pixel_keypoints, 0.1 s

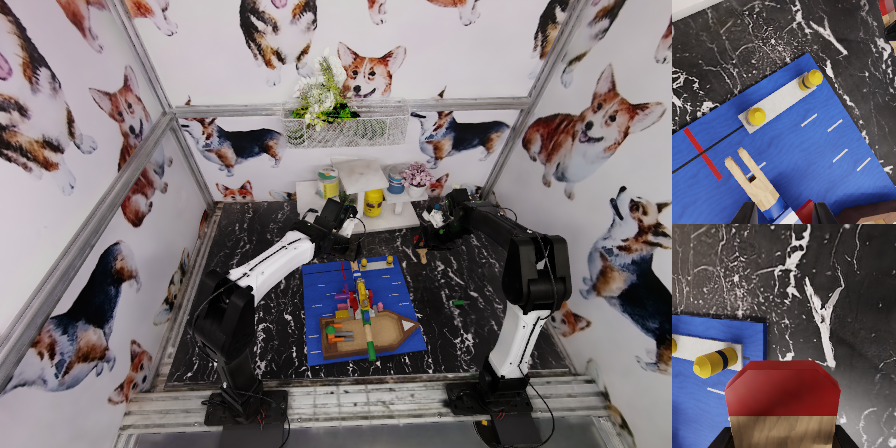R 286 75 948, -43 43 79, 90 16 40, 43. L 54 78 843, 50 24 83, 84 12 -54, 30. Camera 863, -2 -66 -75

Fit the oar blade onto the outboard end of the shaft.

R614506470578518474583521460 L494521492533532464512518496
